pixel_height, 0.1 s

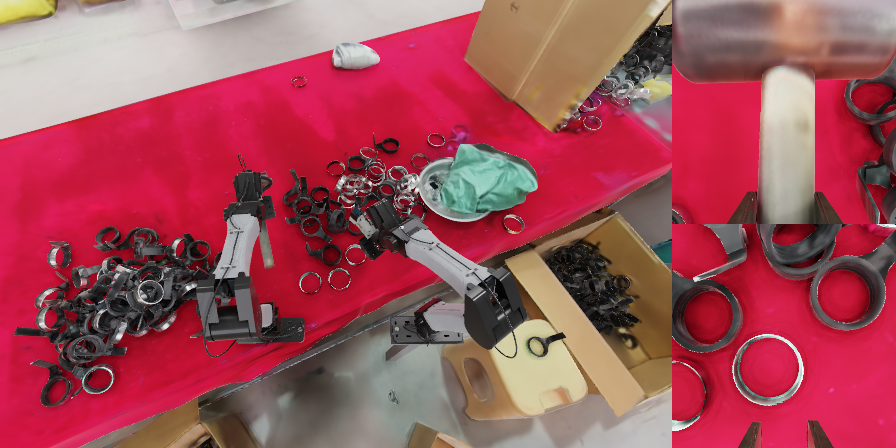R 93 875 410, -31 90 31, 74 2 67, 27. L -242 827 507, -17 82 55, 96 1 27, 31. Camera 978, 0 88 48, 100 0 0

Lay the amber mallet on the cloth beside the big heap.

R354241102503496500499 L247207142503495499469
